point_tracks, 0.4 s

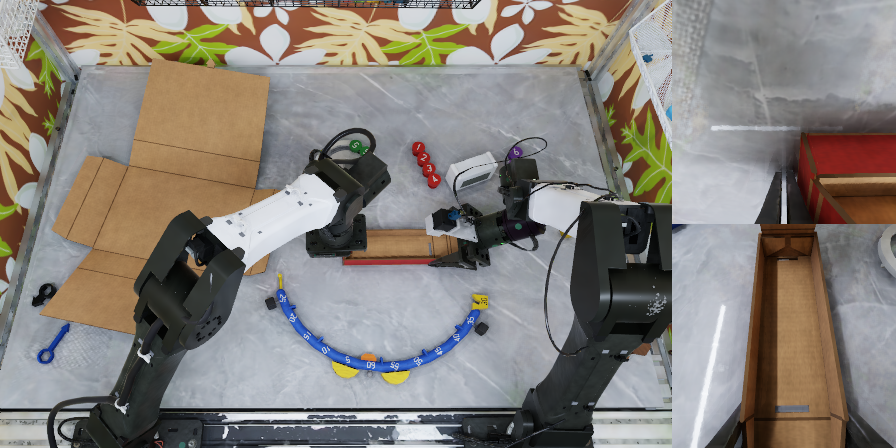R 182 42 905, -76 28 59, -2 -91 41, 60. L 2 51 900, 3 42 91, 100 -4 -1, 0. Camera 854, 0 -41 -91
0: (496.4, 229.2, 0.833)
1: (436.9, 267.4, 0.888)
2: (432.6, 227.1, 0.921)
10: (335.6, 224.7, 0.791)
11: (342.7, 251.5, 0.900)
12: (331.8, 251.9, 0.900)

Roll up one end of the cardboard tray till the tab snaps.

0: (493.6, 229.6, 0.835)
1: (436.0, 267.3, 0.895)
2: (432.1, 228.9, 0.926)
10: (303.1, 219.9, 0.778)
11: (322.5, 247.2, 0.885)
12: (311.6, 248.1, 0.887)
